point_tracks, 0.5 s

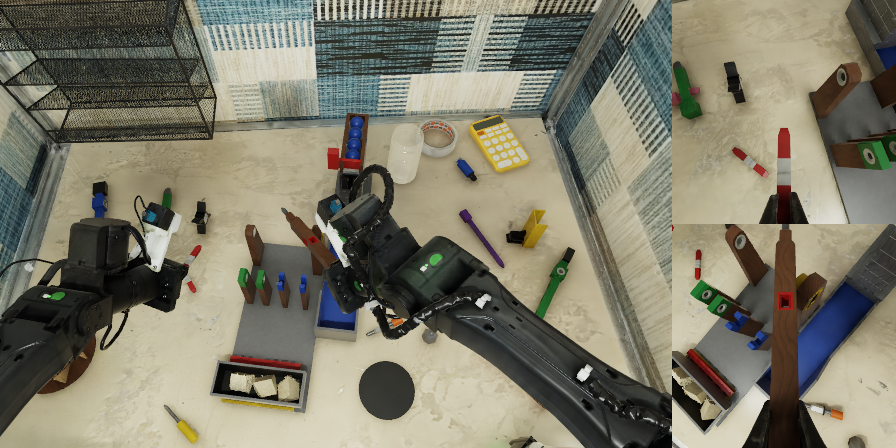R 11 77 692, -36 10 93, 83 -42 36, 18. L -257 77 754, 27 -9 96, 93 27 -24, 9. Camera 827, -1 -49 -87
0: (378.2, 275.6, 0.581)
1: (332.7, 280.7, 0.685)
2: (353.4, 269.1, 0.699)
10: (127.6, 287.2, 0.639)
11: (186.9, 273.3, 0.751)
12: (171.8, 268.0, 0.757)

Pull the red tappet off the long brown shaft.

0: (378.3, 275.7, 0.581)
1: (337.7, 278.0, 0.689)
2: (348.7, 271.9, 0.696)
10: (107.9, 313.1, 0.676)
11: (152.6, 280.1, 0.789)
12: (141.4, 279.2, 0.791)
